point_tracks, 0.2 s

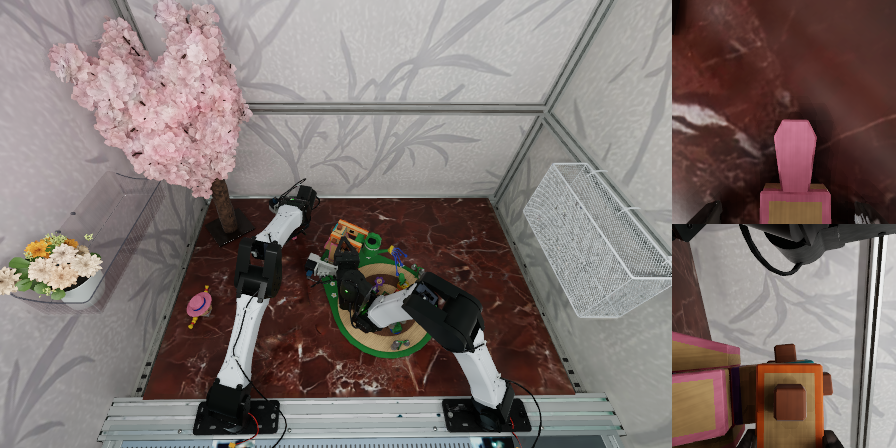R 21 57 911, -8 -80 59, 8 -60 -80, 31. L -176 28 1109, -39 26 89, 70 -54 46, 65. Camera 882, 0 -64 -77
0: (347.3, 280.6, 0.840)
1: (342.2, 248.1, 0.931)
2: (343.9, 238.6, 0.890)
10: (295.8, 223.1, 1.003)
11: (295.7, 225.3, 1.129)
12: (277.3, 238.5, 1.090)

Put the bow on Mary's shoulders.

0: (347.5, 282.7, 0.846)
1: (343.4, 248.3, 0.929)
2: (343.8, 244.4, 0.913)
10: (296.1, 221.7, 1.002)
11: (296.0, 223.9, 1.128)
12: (277.7, 237.4, 1.089)
